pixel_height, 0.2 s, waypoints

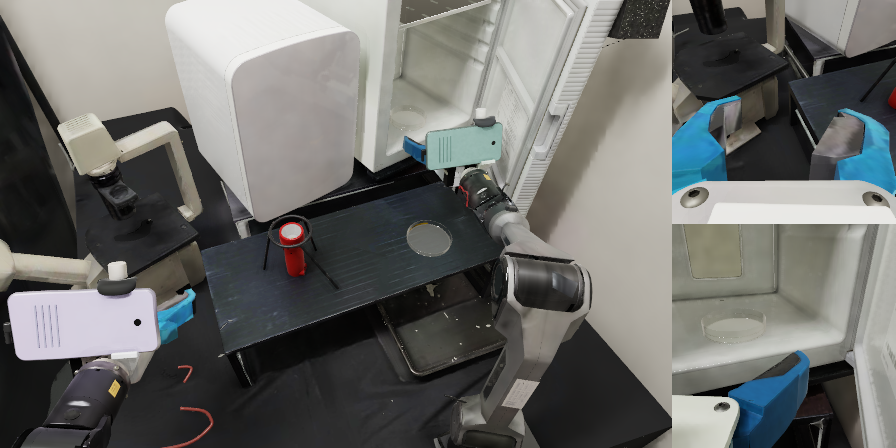R 224 579 817, -15 10 98, 99 -5 15, 115. L -280 569 384, -5 40 91, 100 0 6, 70. Camera 839, 0 73 69, 100 0 0

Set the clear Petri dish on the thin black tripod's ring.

R435133278505500503499 L157296269500500500501
